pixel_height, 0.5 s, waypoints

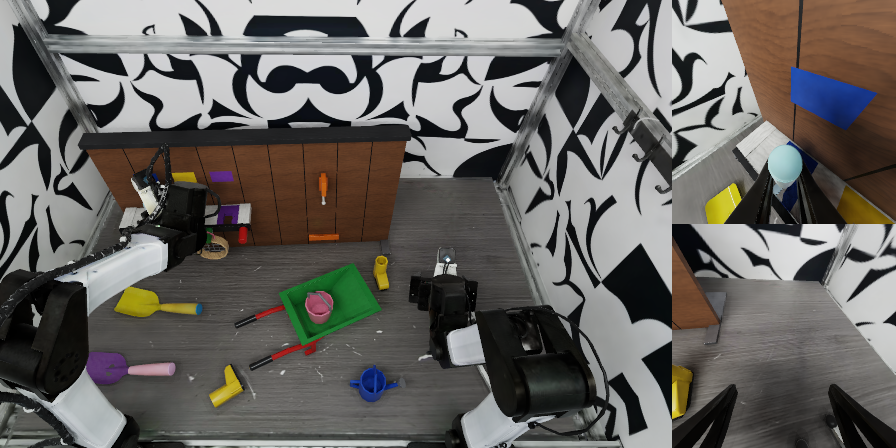R 257 804 492, 20 46 87, 98 -12 -17, 95. L -383 676 575, -67 37 65, 70 3 71, 24. Camera 870, 1 78 63, 100 -2 0

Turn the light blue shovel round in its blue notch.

L153212194502497500492
